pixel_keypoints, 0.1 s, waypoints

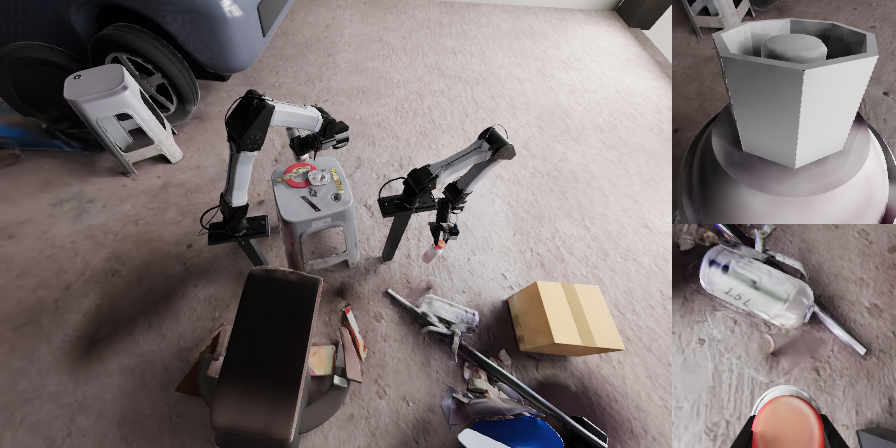R 459 84 1158, -2 98 22, -100 0 -8, 36. L -145 -309 1006, -57 -21 80, 76 -51 41, 58. Camera 820, -1 -52 -86

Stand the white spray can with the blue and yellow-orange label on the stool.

R610517497605555493600554498 L496388513485369487476375507
